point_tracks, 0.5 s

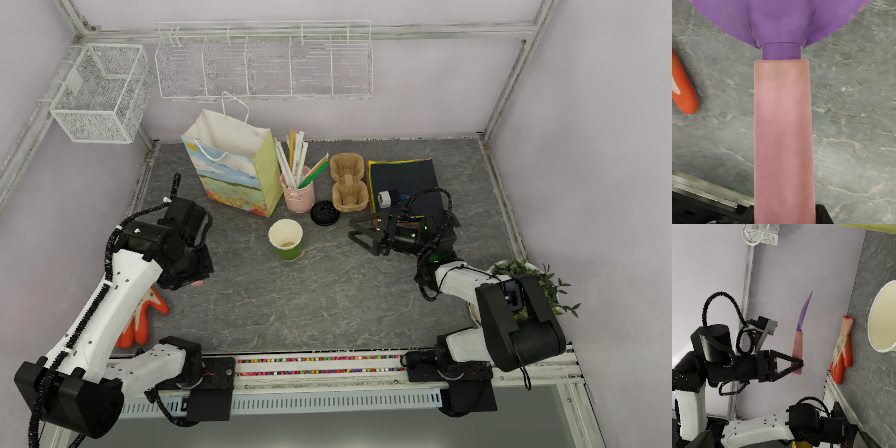R 42 11 846, -98 -19 9, 0 39 92, 70. L -315 113 838, -9 34 94, 93 -31 21, 26. Camera 955, 0 -53 -85
0: (407.2, 239.4, 0.836)
1: (355.4, 221.1, 0.805)
2: (353.8, 236.2, 0.887)
10: (179.5, 261.1, 0.726)
11: (205.7, 270.8, 0.843)
12: (185.1, 277.8, 0.833)

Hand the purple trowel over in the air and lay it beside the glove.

0: (407.3, 239.4, 0.836)
1: (355.4, 221.1, 0.805)
2: (353.8, 236.2, 0.887)
10: (186.0, 272.2, 0.758)
11: (205.1, 282.0, 0.872)
12: (196.6, 285.0, 0.868)
